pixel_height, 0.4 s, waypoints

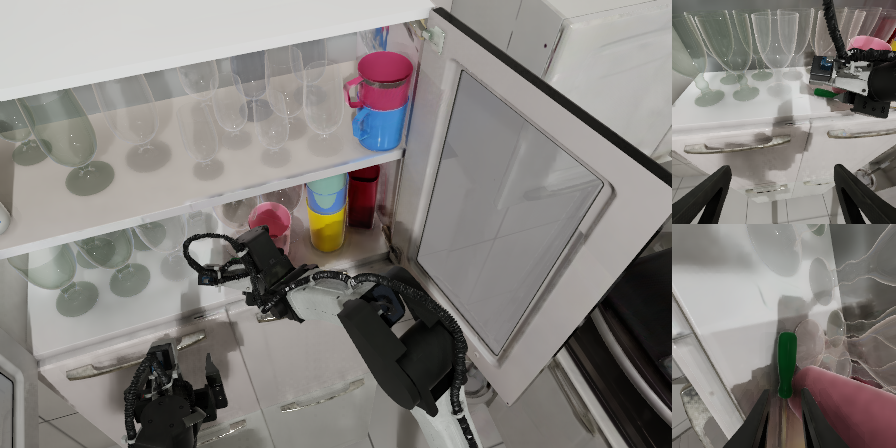R -156 825 531, -38 67 63, 5 -67 74, 27. L -242 762 308, -21 35 91, 98 0 22, 87. Camera 866, 0 79 61, 100 0 0

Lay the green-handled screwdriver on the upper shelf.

R255266025501501499501 L180367104500500500499
